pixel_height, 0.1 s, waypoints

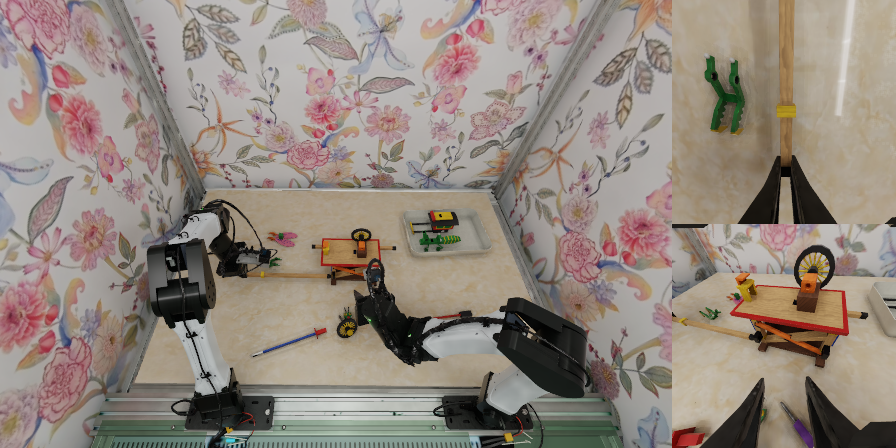R 79 788 412, -30 45 84, 95 8 30, 40. L -272 829 495, 22 98 -2, -2 -2 -100, 10. Camera 876, 0 77 64, 100 -1 0

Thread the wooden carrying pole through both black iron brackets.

R363292089500500499501 L244272052502501501490
